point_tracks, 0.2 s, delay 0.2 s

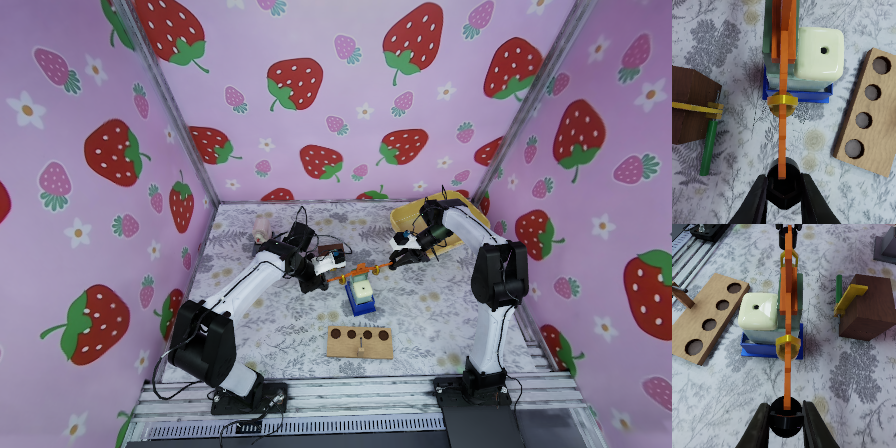R 191 115 889, -73 59 34, -31 -73 60, 23. L -40 174 846, 47 46 76, 30 72 -62, 23. Camera 911, 0 -64 -77
0: (427.5, 238.6, 0.848)
1: (398.8, 265.8, 0.876)
2: (392.9, 254.9, 0.902)
10: (300.4, 268.1, 0.755)
11: (324.7, 287.5, 0.833)
12: (321.0, 275.6, 0.859)

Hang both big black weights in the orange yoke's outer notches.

0: (426.9, 238.4, 0.850)
1: (397.8, 264.4, 0.881)
2: (393.3, 256.2, 0.901)
10: (300.6, 267.7, 0.755)
11: (324.5, 285.2, 0.837)
12: (321.7, 276.3, 0.856)
